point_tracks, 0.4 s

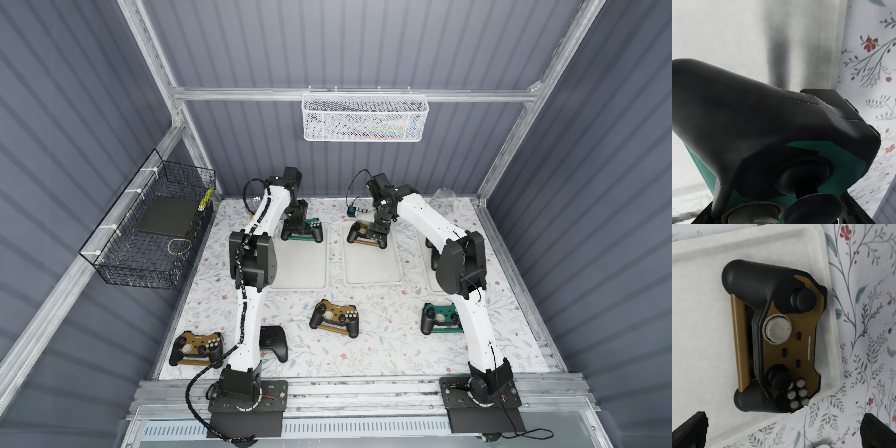R 140 7 976, -11 32 94, 22 -92 34, 90. L -124 3 992, 16 45 88, 6 -89 45, 64. Camera 867, 0 -64 -77
0: (384.7, 213.9, 0.864)
1: (372.8, 240.5, 0.958)
2: (377.9, 212.0, 0.995)
10: (291.5, 208.2, 0.887)
11: (303.0, 214.6, 1.011)
12: (300.2, 235.4, 0.973)

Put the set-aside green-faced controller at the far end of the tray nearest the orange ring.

0: (383.8, 214.2, 0.866)
1: (371.6, 240.8, 0.959)
2: (376.7, 212.1, 0.997)
10: (289.5, 207.0, 0.900)
11: (300.9, 216.7, 1.017)
12: (300.2, 227.3, 0.999)
